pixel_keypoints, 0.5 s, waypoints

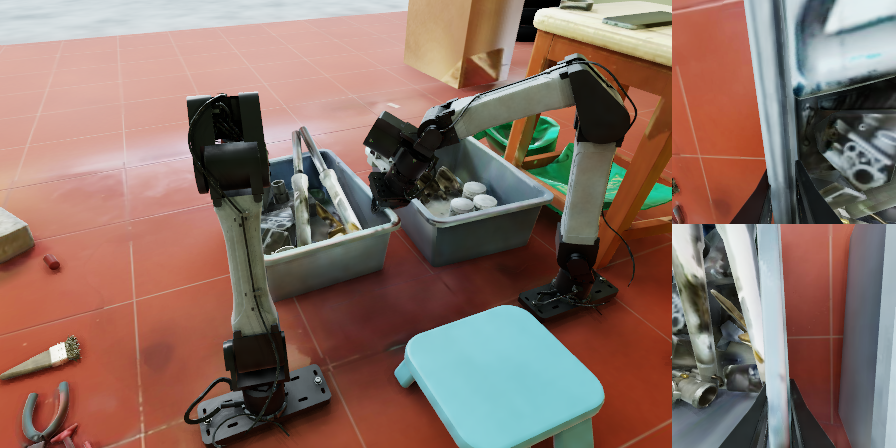R 93 -34 963, -33 53 79, 91 -4 41, 19. L -221 -29 960, -19 70 69, 94 -9 34, 22. Camera 647, 0 -81 -58

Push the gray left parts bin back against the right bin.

R580418478552461496562464485 L413388515416450516404448526
